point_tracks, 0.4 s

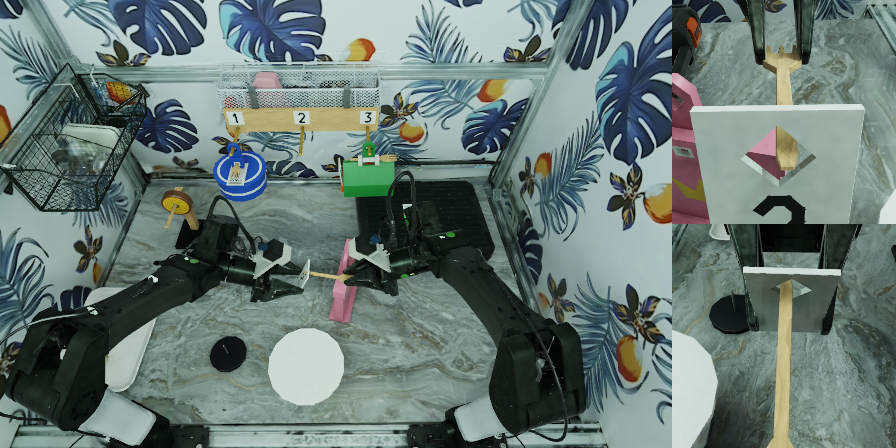R 31 108 782, -90 29 34, -2 -80 61, 20. L -82 120 801, 94 22 27, -1 79 -62, 42. Camera 898, 0 -63 -78
0: (406.8, 262.0, 0.741)
1: (351.4, 285.3, 0.770)
2: (350.5, 268.2, 0.795)
10: (239.9, 269.8, 0.769)
11: (296.0, 293.9, 0.782)
12: (298.1, 268.2, 0.820)

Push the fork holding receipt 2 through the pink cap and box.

0: (393.5, 257.4, 0.735)
1: (337.9, 277.7, 0.769)
2: (337.8, 265.3, 0.786)
10: (239.9, 269.8, 0.769)
11: (296.2, 291.5, 0.786)
12: (297.9, 270.4, 0.817)
